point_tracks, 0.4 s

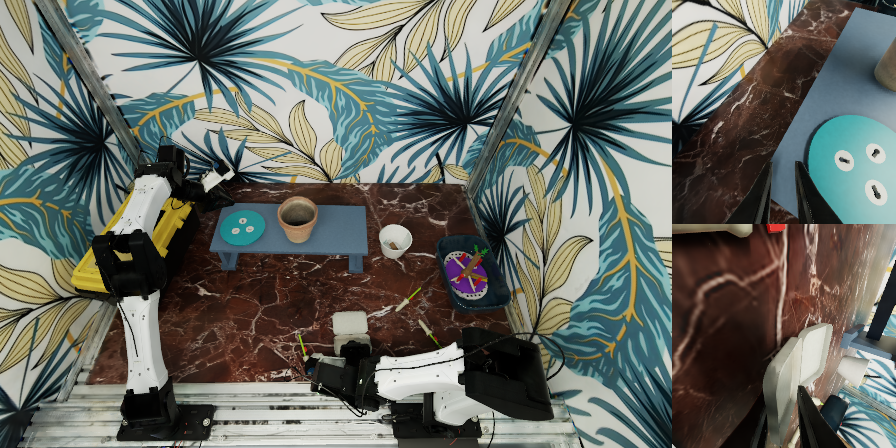R 41 321 836, -6 -9 99, -2 -100 -9, 27. L -319 -72 976, 64 15 76, 48 70 -54, 21. Camera 882, 2 -62 -78
0: (357.7, 375.3, 0.717)
1: (352.0, 358.5, 0.838)
2: (351.8, 340.7, 0.834)
10: (189.8, 190.6, 0.885)
11: (231.1, 204.2, 0.965)
12: (227.0, 195.3, 0.987)

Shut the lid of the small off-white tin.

0: (358.1, 375.3, 0.720)
1: (352.5, 359.9, 0.841)
2: (351.9, 341.8, 0.838)
10: (189.9, 190.6, 0.885)
11: (231.1, 204.1, 0.965)
12: (227.1, 195.4, 0.987)
